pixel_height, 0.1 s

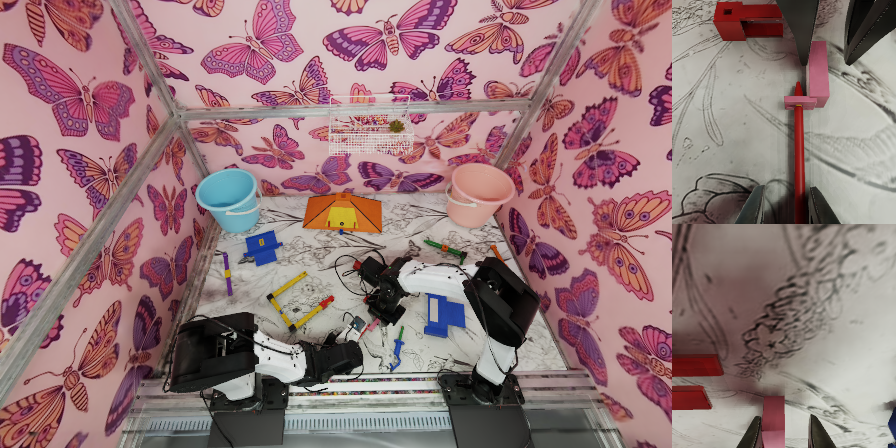R 117 848 303, -13 98 -17, 75 -2 -66, 25. L 33 857 246, 45 70 55, 76 3 -65, 25. Camera 872, -1 78 63, 100 2 0

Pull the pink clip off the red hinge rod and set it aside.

R377322017501500501499 L357340017499501496499
